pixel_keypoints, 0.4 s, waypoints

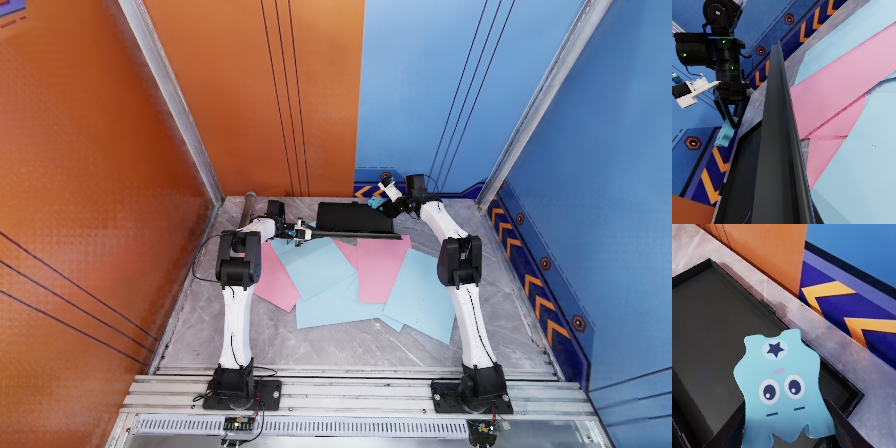R 189 -73 1112, -54 -1 84, 72 -52 46, 49. L -54 35 1000, 99 9 12, -9 100 3, 16. Camera 873, 0 -65 -76

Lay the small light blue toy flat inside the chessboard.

R569471500542478503551468497 L451509497485518501485510501
